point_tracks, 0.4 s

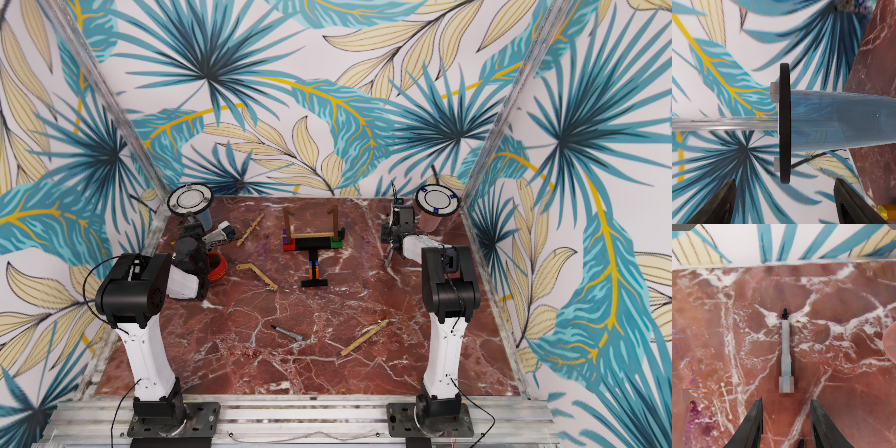R 195 22 1090, 1 -13 99, 100 3 0, 36. L -442 -6 976, -34 -74 58, -3 63 78, 69. Camera 911, 2 -63 -78
0: (399.2, 236.3, 0.971)
1: (384.3, 230.2, 1.090)
2: (400.6, 230.6, 1.090)
10: (196.7, 252.8, 0.906)
11: (197.9, 231.0, 1.010)
12: (188.5, 212.8, 0.941)

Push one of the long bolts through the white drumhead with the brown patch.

0: (397.2, 238.5, 0.995)
1: (383.0, 232.3, 1.114)
2: (399.2, 232.9, 1.114)
10: (196.2, 249.2, 0.913)
11: (197.6, 228.0, 1.018)
12: (188.1, 209.5, 0.948)
